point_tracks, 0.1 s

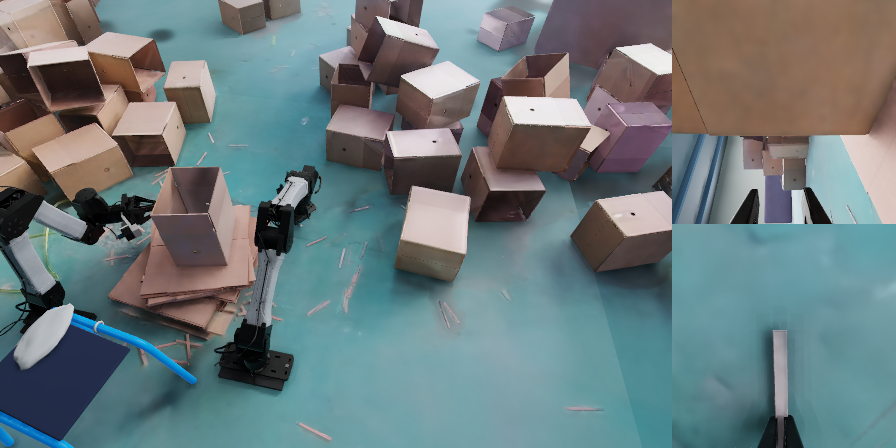R -141 -9 1415, -19 51 84, 72 -50 47, 5. L -579 -55 1243, 97 -18 17, -1 65 76, 28. Camera 1079, 1 -65 -76
0: (301.4, 203.4, 1.314)
1: (295.0, 223.3, 1.409)
2: (300.3, 219.8, 1.421)
10: (117.2, 213.7, 1.223)
11: (159.3, 212.1, 1.261)
12: (154.2, 201.9, 1.224)

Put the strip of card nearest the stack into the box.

0: (301.9, 202.3, 1.302)
1: (295.7, 222.0, 1.398)
2: (300.1, 219.4, 1.408)
10: (117.2, 213.8, 1.223)
11: (159.3, 212.2, 1.261)
12: (154.1, 202.0, 1.224)
